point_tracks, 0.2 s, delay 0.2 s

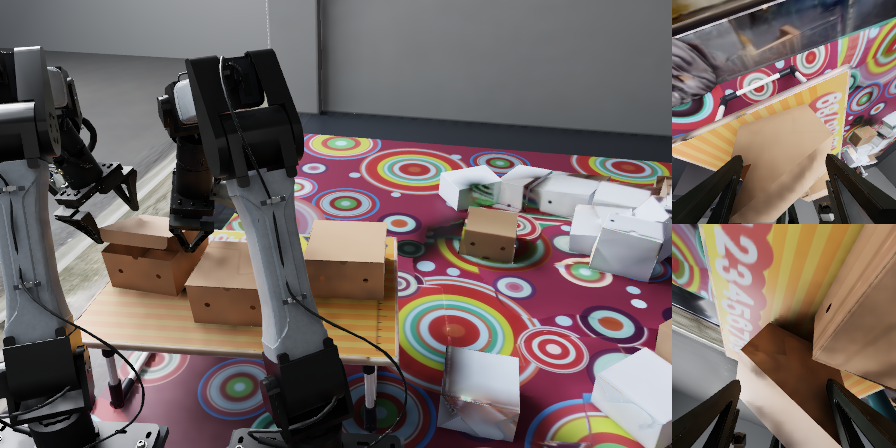R -246 7 960, -22 73 65, 16 68 -71, 88. L -380 -5 980, 31 76 57, 44 -64 63, 87. Camera 579, 0 -86 -50
0: (194.5, 172.0, 0.882)
1: (190.8, 207.0, 0.998)
2: (189.7, 251.0, 0.921)
10: (76.0, 163.7, 0.913)
11: (136.2, 201.8, 1.014)
12: (93.9, 241.7, 0.947)

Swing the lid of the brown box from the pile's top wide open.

0: (196.2, 183.6, 0.881)
1: (193.6, 214.1, 1.000)
2: (191.8, 260.7, 0.926)
10: (76.7, 173.7, 0.917)
11: (139.0, 207.7, 1.019)
12: (97.2, 249.9, 0.955)
